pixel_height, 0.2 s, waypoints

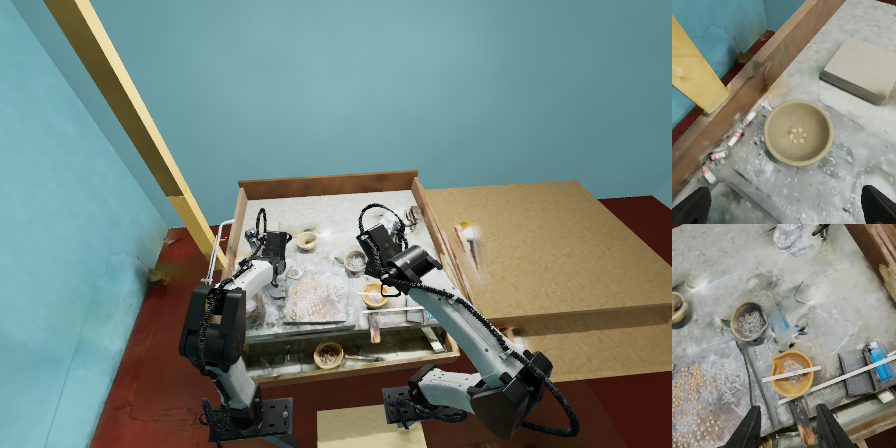R 126 618 422, 11 77 63, 95 10 -28, 36. L -280 761 545, -54 62 57, 76 7 64, 93. Camera 878, -1 73 68, 100 1 0

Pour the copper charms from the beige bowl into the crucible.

R415276254490495495501 L257250089519489506501
